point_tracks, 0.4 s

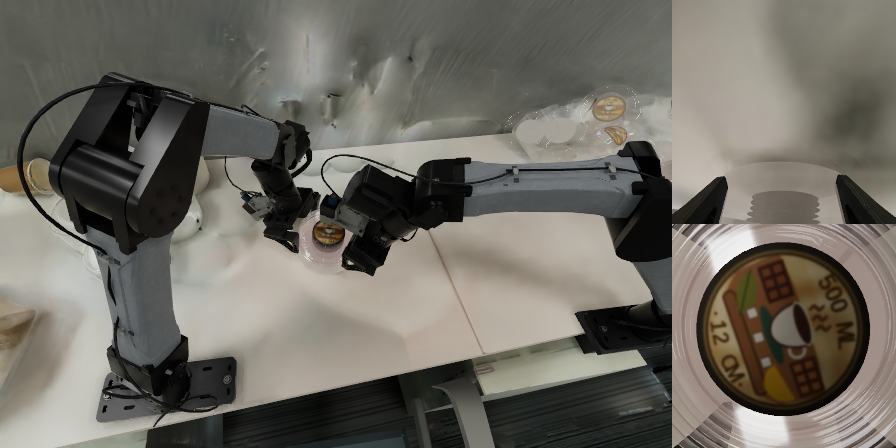R 37 53 638, -42 40 81, 40 -72 56, 73. L -70 21 676, 25 67 69, 38 -73 57, 79. Camera 594, 7 -57 -82
0: (387.5, 227.3, 0.541)
1: (345.5, 269.3, 0.612)
2: (362.5, 233.4, 0.665)
10: (282.0, 192.2, 0.593)
11: (312.7, 217.3, 0.705)
12: (292.4, 252.2, 0.648)

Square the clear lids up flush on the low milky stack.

0: (385.1, 228.8, 0.561)
1: (346.1, 268.8, 0.636)
2: (363.2, 233.6, 0.686)
10: (285.3, 193.1, 0.592)
11: (318.4, 217.3, 0.701)
12: (296.9, 253.0, 0.647)
